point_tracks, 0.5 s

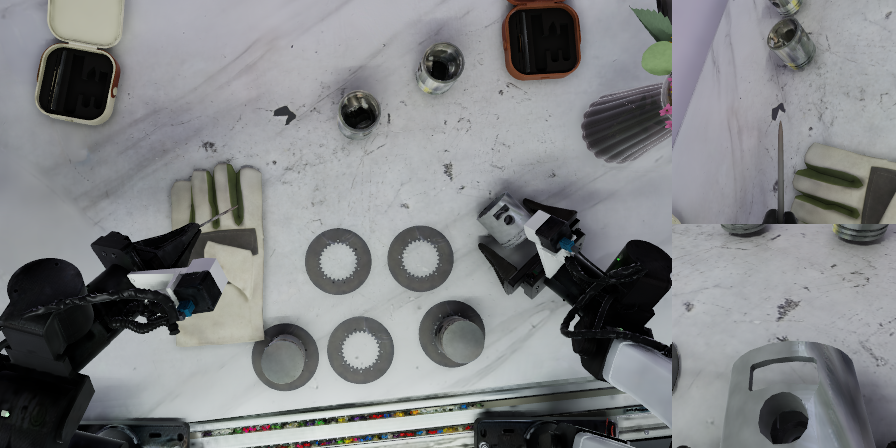R 248 6 852, -64 -61 47, 72 -69 9, 85. L -166 12 670, 55 -59 59, 33 80 50, 2. Camera 865, 2 -5 -100
0: (577.7, 283.3, 0.795)
1: (482.9, 253.6, 0.847)
2: (533.8, 203.4, 0.856)
10: (106.8, 306.2, 0.599)
11: (193.6, 242.1, 0.675)
12: (184.8, 226.7, 0.664)

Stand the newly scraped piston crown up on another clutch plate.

0: (579.7, 282.1, 0.790)
1: (483.5, 252.1, 0.836)
2: (535.2, 199.4, 0.843)
10: (106.8, 306.2, 0.599)
11: (193.2, 241.4, 0.675)
12: (185.2, 227.4, 0.665)
